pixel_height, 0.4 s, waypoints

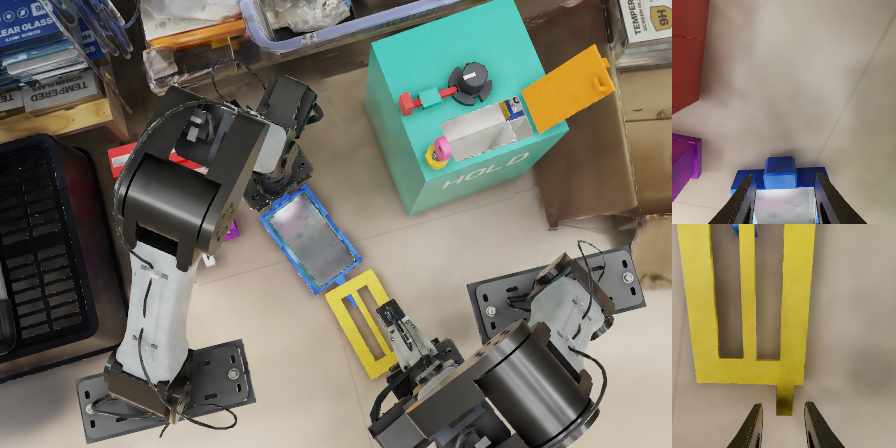R 116 1115 -12, -9 98 19, 85 -2 53, 31. L -91 1110 253, -2 100 4, 83 -1 56, 43. Camera 1157, 0 99 17, 100 0 0

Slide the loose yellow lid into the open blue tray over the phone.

R417365041500500500499 L272186044498500501500
